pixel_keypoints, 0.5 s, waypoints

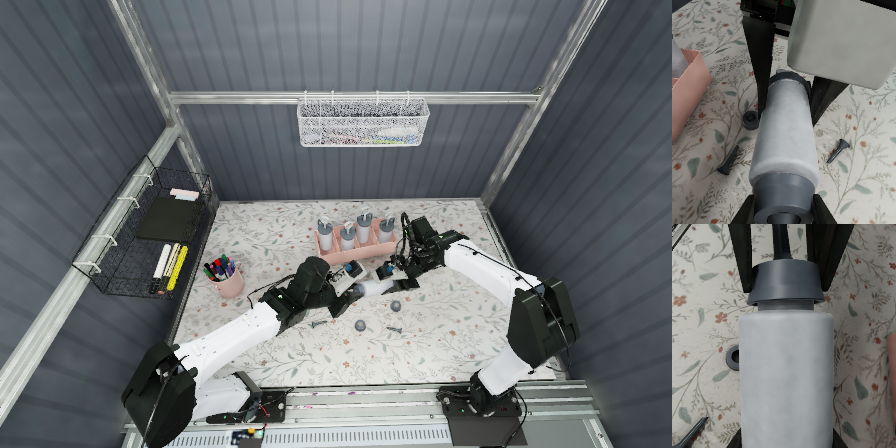R 132 175 832, -68 54 48, -35 -83 44, 43. L 52 181 783, 76 6 65, 45 67 -59, 31. Camera 900, 0 -64 -77

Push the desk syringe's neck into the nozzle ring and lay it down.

R580560492548601497541578488 L485606497524607501517589492
